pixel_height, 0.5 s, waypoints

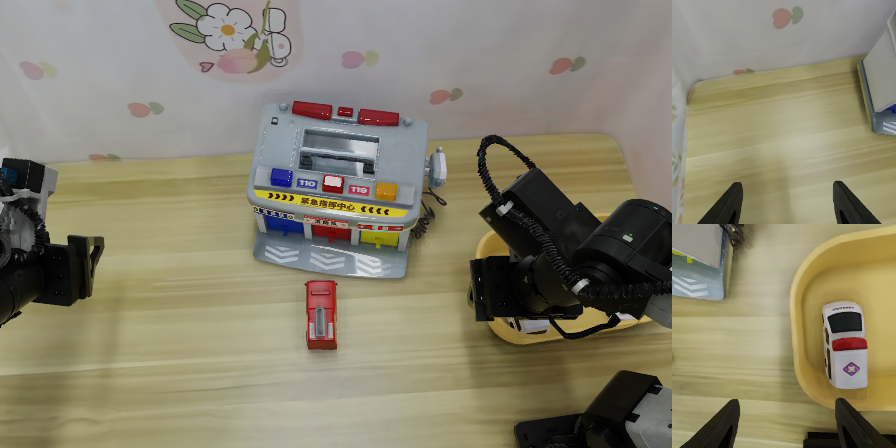R 200 633 246, -12 97 23, 99 11 6, 68. L -308 572 289, 9 68 73, 99 0 -12, 62. Camera 752, 0 88 48, 100 0 0

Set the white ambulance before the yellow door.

R551297117501488506501 L069242180500500500499
